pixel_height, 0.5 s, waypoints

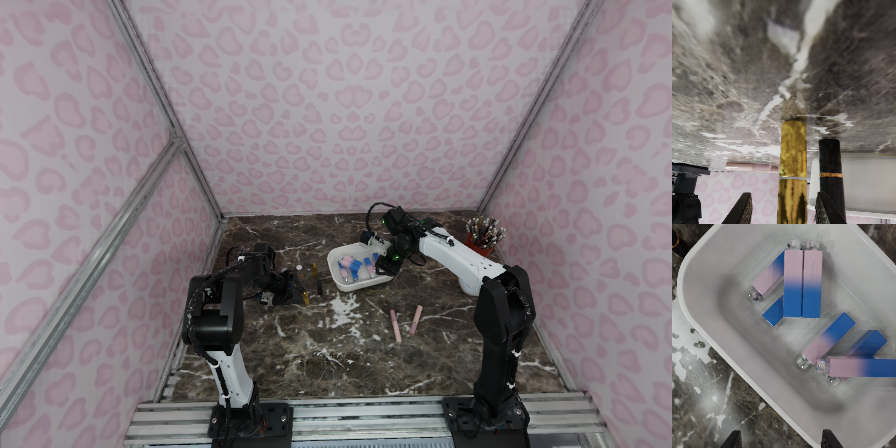R 145 761 482, -29 94 16, 49 0 87, 47. L -119 836 414, 67 74 -1, -2 3 100, 38. Camera 893, 0 75 66, 100 1 0

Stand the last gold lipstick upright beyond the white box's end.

R382266132500500500499 L283282149504501501501
